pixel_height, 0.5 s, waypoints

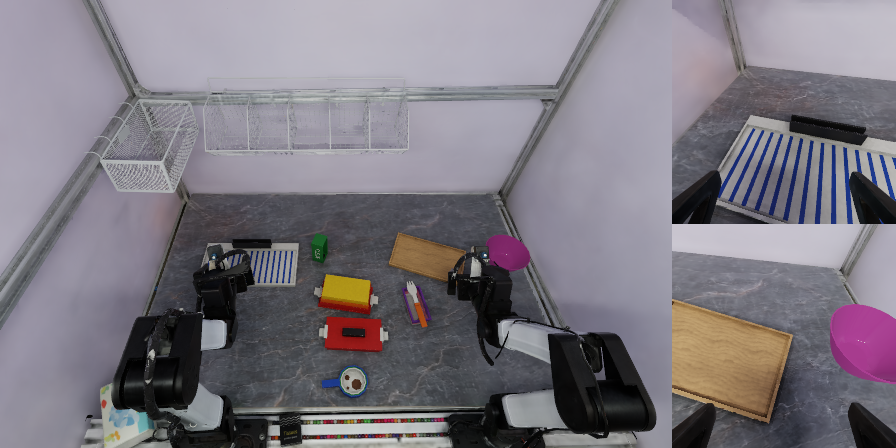R 381 804 493, 14 47 87, 99 -14 -9, 95. L -293 786 504, -23 30 92, 97 1 24, 95. Camera 894, 1 77 64, 100 -1 0

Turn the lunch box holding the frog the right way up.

R438273124463443481500
